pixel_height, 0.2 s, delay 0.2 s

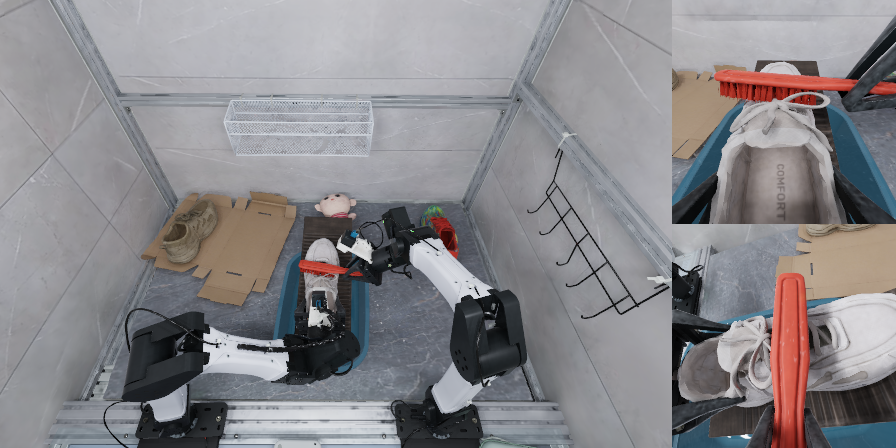R 37 712 435, -78 63 2, 18 19 97, 19. L -31 752 375, -1 24 97, 100 -1 1, 77. Camera 899, 1 76 65, 100 -1 0

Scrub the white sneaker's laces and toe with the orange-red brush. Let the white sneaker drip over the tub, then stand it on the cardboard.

R350259178501503494481 L321301147500500500459
